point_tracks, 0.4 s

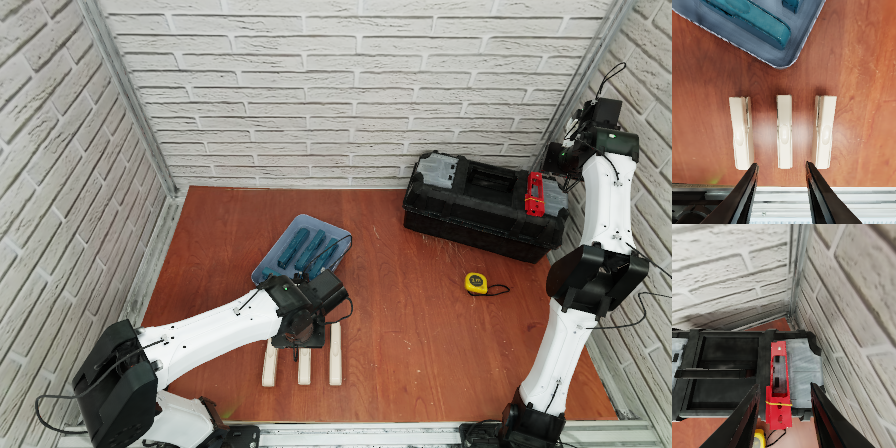R 529 -137 888, 21 0 98, 94 26 -21, 50. L -73 241 792, -1 45 90, 100 0 1, 47. Camera 877, 1 -64 -77
0: (577.5, 158.1, 0.770)
1: (540.7, 163.7, 0.895)
2: (571.9, 170.2, 0.881)
10: (297.3, 325.1, 0.684)
11: (317.4, 336.3, 0.792)
12: (286.0, 336.3, 0.791)

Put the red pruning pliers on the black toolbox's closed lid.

0: (577.9, 158.1, 0.769)
1: (540.8, 163.4, 0.894)
2: (572.3, 170.1, 0.880)
10: (297.3, 324.9, 0.684)
11: (317.6, 336.2, 0.792)
12: (286.0, 336.2, 0.791)
